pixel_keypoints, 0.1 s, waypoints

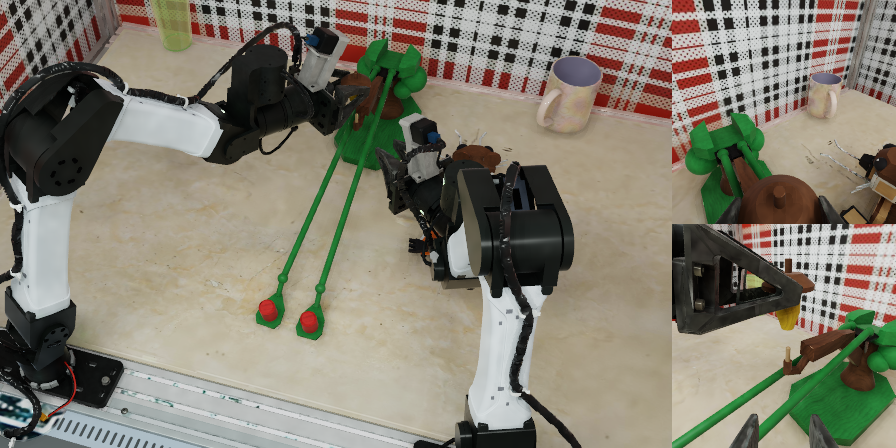R 81 -110 1141, -52 -65 55, 85 -40 33, 30. L 26 -211 1151, 78 -35 52, 62 60 -51, 45. Camera 952, 0 -64 -77

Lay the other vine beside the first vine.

R600467500540400501566383500 L454327497522297506513287486
